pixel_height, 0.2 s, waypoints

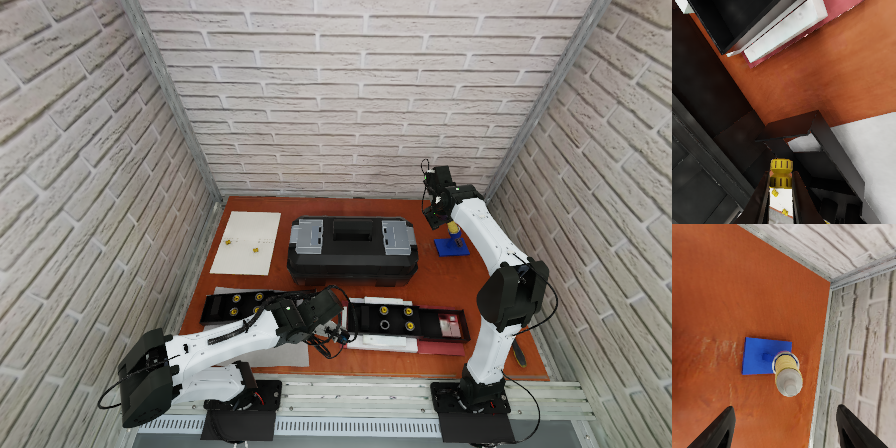R 357 673 587, 41 77 49, 83 -54 16, 67. L -57 781 313, 9 84 54, -48 51 -71, 15. Camera 895, 1 78 63, 100 -1 0

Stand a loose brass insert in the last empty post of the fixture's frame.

R446215222500500500499 L328306133508511503493
